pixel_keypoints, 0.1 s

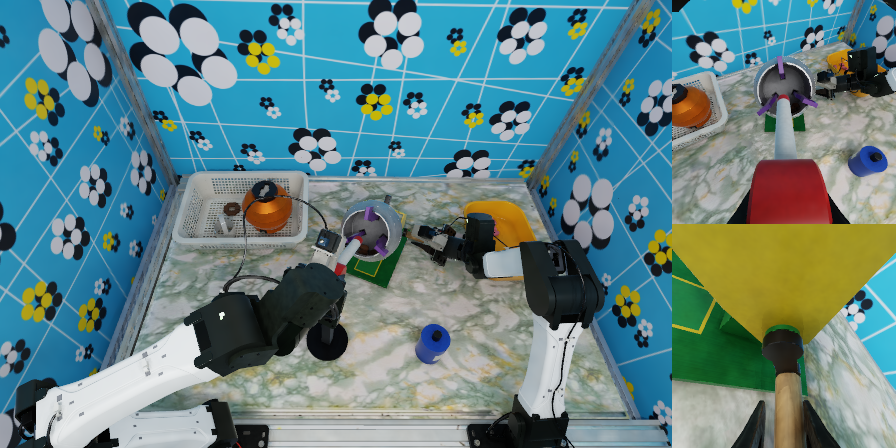R 225 41 1042, -72 -20 67, 37 -92 13, 28. L -9 90 649, 36 -28 89, 90 35 -25, 38. Camera 876, 2 -62 -78

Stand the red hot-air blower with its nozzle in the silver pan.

R621537500579532501583512499 L469622530502576533492570518
